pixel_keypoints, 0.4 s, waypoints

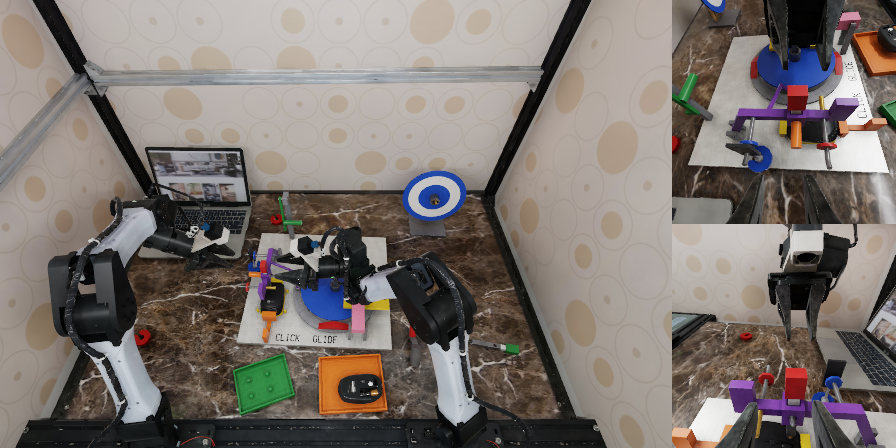R -131 107 869, -100 4 8, 2 -81 58, 41. L -268 86 884, 79 35 49, -1 82 -57, 30. Camera 879, 0 -65 -76

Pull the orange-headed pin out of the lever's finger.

R493564513444583513448547519 L359541525403577522407556518
